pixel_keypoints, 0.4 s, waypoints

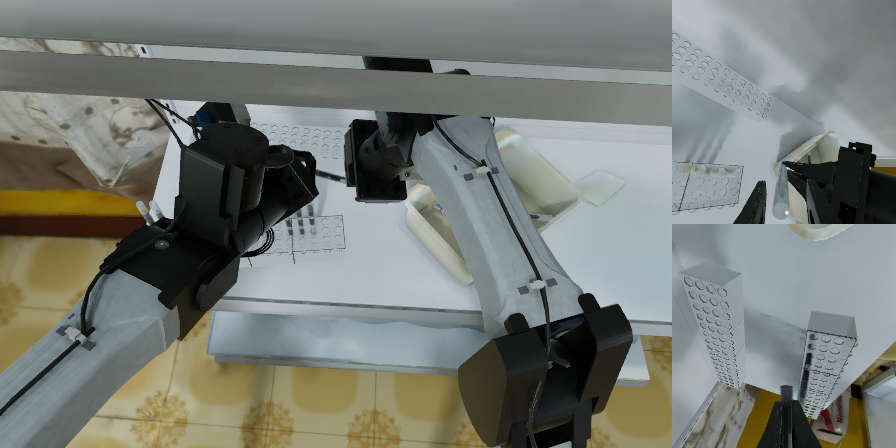R 24 -61 659, -33 20 92, 7 98 -19, 9. L -45 -71 585, 36 -46 81, 73 -40 -56, 29. Camera 711, 0 -46 -89

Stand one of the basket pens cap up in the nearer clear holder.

R557389501519423500520444502 L415480504476404507452430502
